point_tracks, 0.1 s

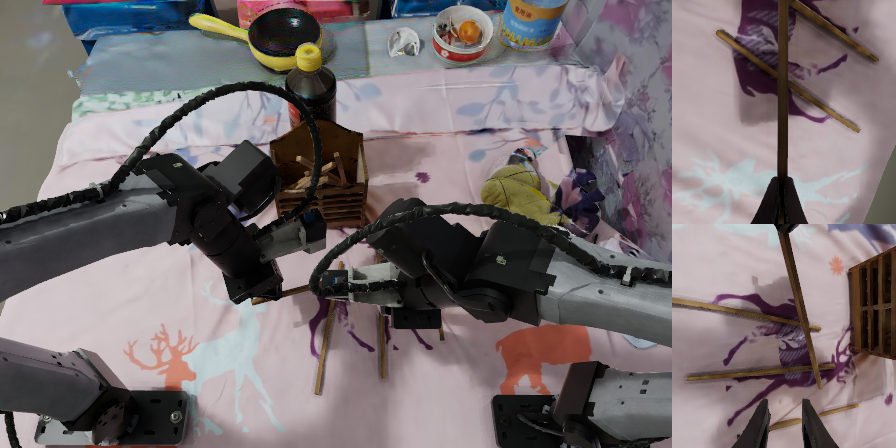R 63 89 652, -36 20 91, 0 -98 21, 25. L -86 95 685, 36 57 74, 36 64 -68, 6. Camera 733, -1 -49 -87
0: (431.6, 283.0, 0.543)
1: (383.3, 307.8, 0.647)
2: (382.4, 273.8, 0.657)
10: (229.8, 245.7, 0.597)
11: (277.1, 298.6, 0.676)
12: (271.9, 285.1, 0.694)

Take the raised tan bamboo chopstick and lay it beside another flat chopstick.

0: (430.6, 281.0, 0.541)
1: (380.0, 306.2, 0.645)
2: (379.2, 271.9, 0.654)
10: (244.1, 222.0, 0.606)
11: (288.7, 289.1, 0.667)
12: (289.5, 278.7, 0.682)
